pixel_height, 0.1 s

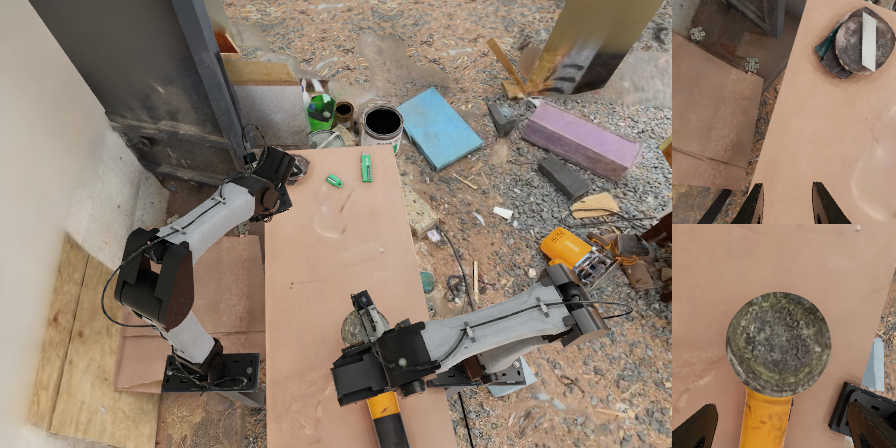R 58 808 187, -11 90 43, 91 -7 40, 86. L -185 848 533, -14 87 47, 93 -6 38, 33. Camera 967, -2 87 49, 100 2 0

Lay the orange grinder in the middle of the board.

R379363166501512508501 L268204119500500500501
